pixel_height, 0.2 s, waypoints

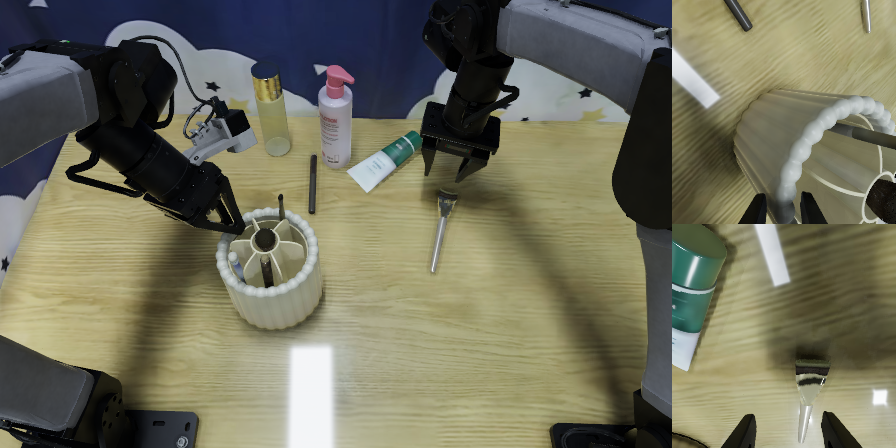R 155 550 440, -11 99 -9, 96 8 -25, 44. L -138 499 317, 53 84 -10, 69 -50 -53, 24. Camera 616, -1 85 53, 100 1 0

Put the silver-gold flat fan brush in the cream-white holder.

R455180061493503493501 L230223117500500500496
